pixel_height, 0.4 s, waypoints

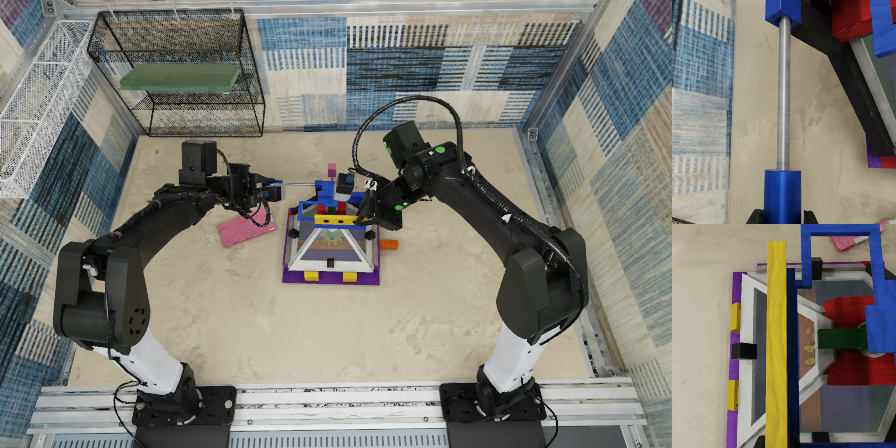R 38 711 431, -61 79 1, 4 2 100, 8. L -164 733 539, 64 56 52, -3 70 -71, 16. Camera 898, -2 86 51, 100 2 0

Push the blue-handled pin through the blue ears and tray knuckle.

R360220187500500500492 L272183165499499501484
